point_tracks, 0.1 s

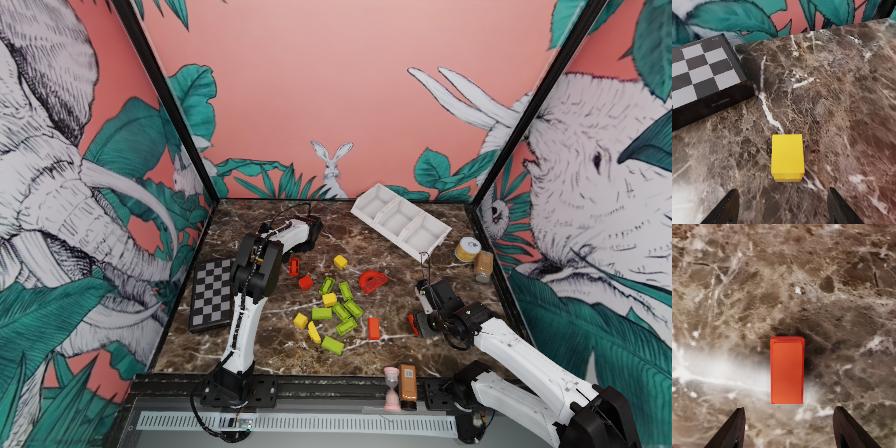R 267 295 821, -9 34 93, 97 -19 16, 56. L -239 94 974, -80 19 57, 26 -74 62, 55. Camera 894, 1 -63 -77
0: (442.6, 321.3, 0.709)
1: (412.8, 324.8, 0.815)
2: (435.9, 318.6, 0.827)
10: (293.0, 245.2, 0.906)
11: (273.4, 241.9, 0.998)
12: (264.7, 258.8, 0.951)

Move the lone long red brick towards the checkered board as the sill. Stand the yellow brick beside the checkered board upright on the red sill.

0: (440.3, 321.6, 0.721)
1: (411.3, 324.8, 0.827)
2: (433.8, 318.9, 0.839)
10: (291.7, 246.2, 0.917)
11: (272.4, 242.8, 1.008)
12: (263.8, 259.5, 0.962)
